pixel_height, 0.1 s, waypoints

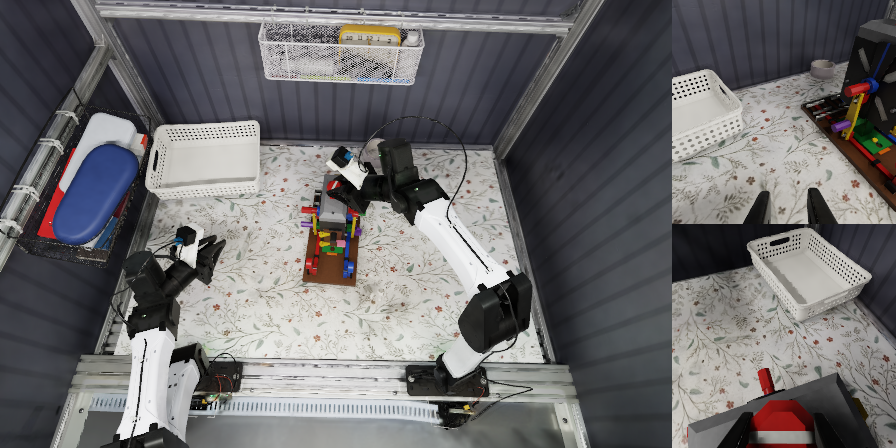R 11 707 489, -78 51 36, 41 -3 91, 36. L -271 780 379, 50 24 83, 85 0 -52, 24. Camera 981, 1 88 48, 100 -2 0

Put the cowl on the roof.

R336187268496537501464 L217242200500501500501
